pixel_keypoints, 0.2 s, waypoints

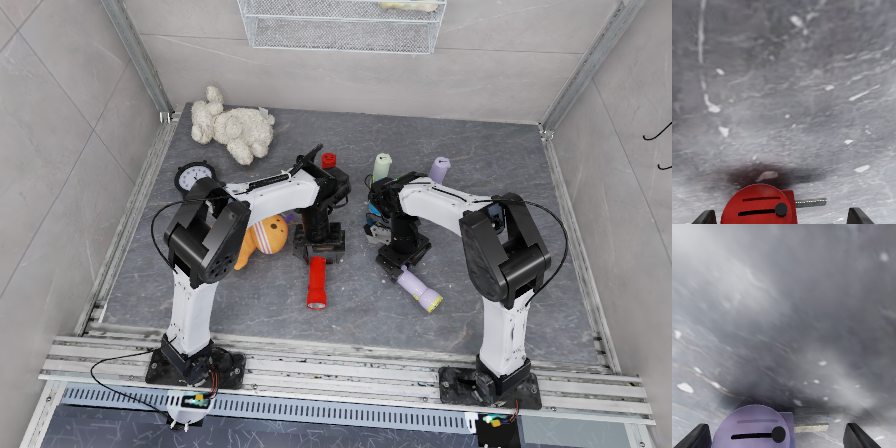R 159 109 886, 11 72 69, 73 -53 43, 70. L -33 83 889, 8 71 70, 100 -4 -7, 70. Camera 840, 1 -50 -87

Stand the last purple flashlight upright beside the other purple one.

R568516497554584500577554496 L481502504503555505469556503
